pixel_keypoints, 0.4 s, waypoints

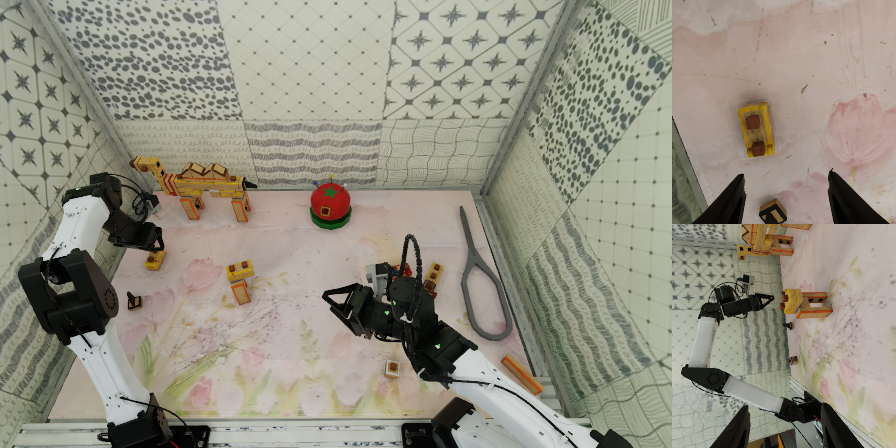R -8 161 712, -85 -15 50, 29 67 69, 50. L -501 58 937, 8 44 89, 98 13 -15, 59. Camera 869, 0 -63 -77

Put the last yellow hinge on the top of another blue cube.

R550640500491602497501630503 L287506532327534534297531526
